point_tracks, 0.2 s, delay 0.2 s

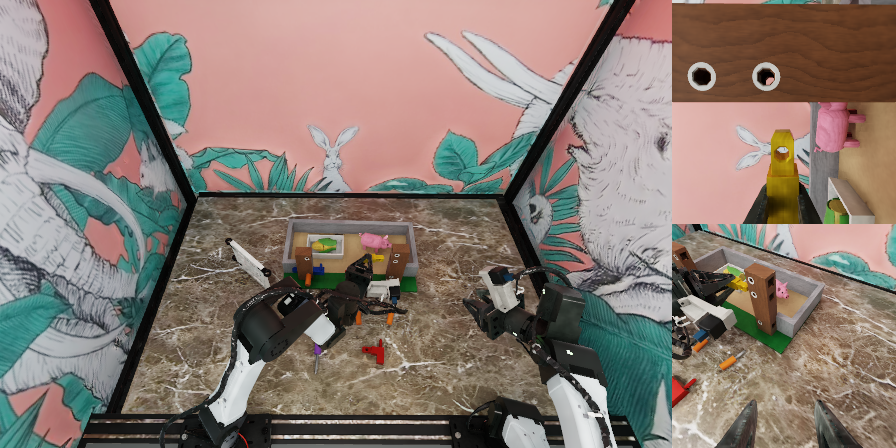R 316 171 757, -45 -25 86, 86 -39 33, 42. L 88 98 916, 38 -70 60, 1 65 76, 18. Camera 884, 1 -64 -77
0: (522.9, 325.1, 0.654)
1: (464.1, 305.0, 0.747)
2: (483.6, 292.2, 0.768)
10: (352.5, 295.1, 0.844)
11: (367.2, 263.0, 0.931)
12: (368.1, 255.2, 0.902)

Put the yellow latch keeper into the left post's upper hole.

0: (522.9, 325.1, 0.654)
1: (464.0, 305.0, 0.747)
2: (483.6, 292.2, 0.768)
10: (349.2, 293.8, 0.840)
11: (363.6, 259.1, 0.920)
12: (361.1, 253.6, 0.904)
